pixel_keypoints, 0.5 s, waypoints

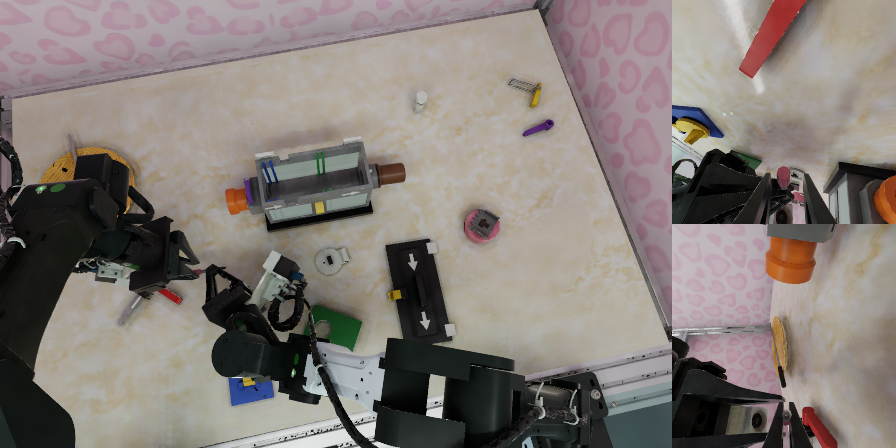R -199 79 698, -58 -68 44, 18 42 89, 4. L -233 72 694, 43 35 83, -12 -89 44, 23. Camera 767, 0 -28 -96

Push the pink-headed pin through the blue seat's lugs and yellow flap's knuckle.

R415659500376570504382575498 L297532504358548505356589501
